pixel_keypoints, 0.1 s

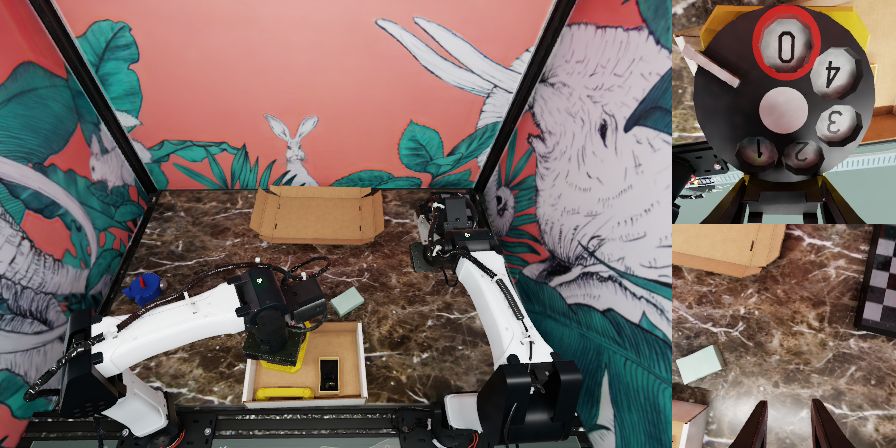R 205 80 815, -9 18 98, 98 -14 12, 29. L -118 273 698, -2 67 74, 99 13 -9, 53. Camera 870, 0 -64 -77

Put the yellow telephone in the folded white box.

R604543500576552501593547499 L431679462453711477428711467
